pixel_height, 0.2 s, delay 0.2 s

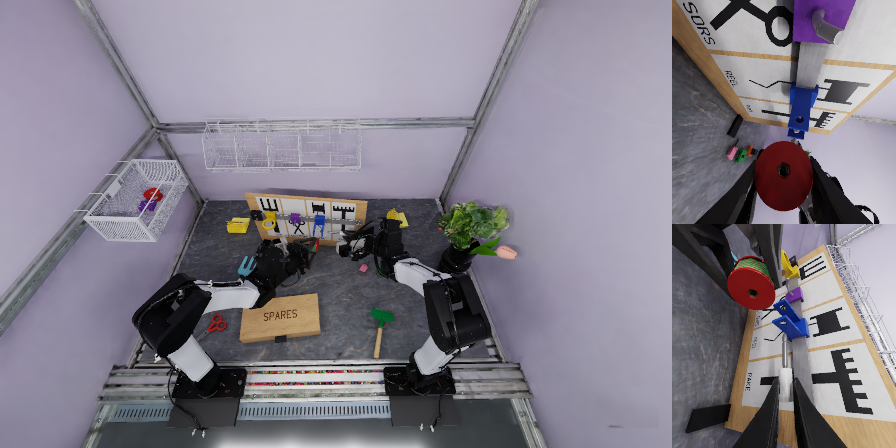R 29 709 533, -75 28 59, 6 -87 49, 13. L -81 720 496, 61 18 77, 4 -98 20, 48. Camera 886, -1 77 63, 100 1 0

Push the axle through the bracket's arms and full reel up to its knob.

R346235175499500500492 L314242173502496499493
